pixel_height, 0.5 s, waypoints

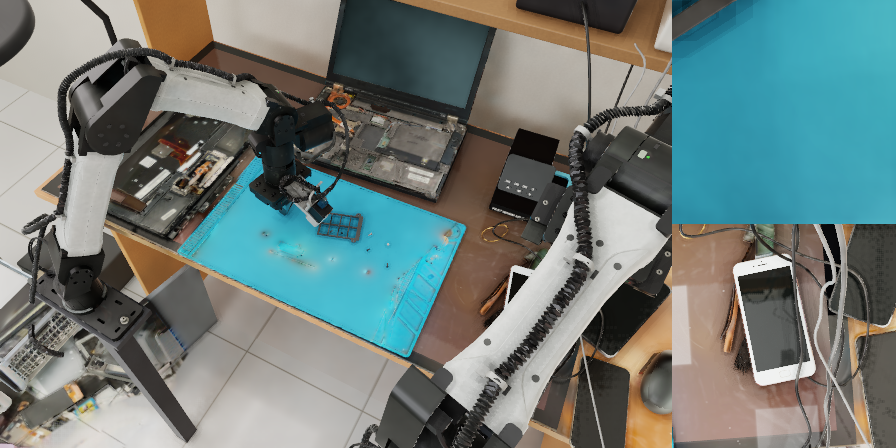R 291 504 357, 23 89 40, 85 1 -52, 94. L -100 793 654, 0 100 0, -64 0 -76, 3. Camera 809, 0 79 61, 100 0 0

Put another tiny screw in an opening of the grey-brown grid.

R587248305500500500501 L282199046500500500497
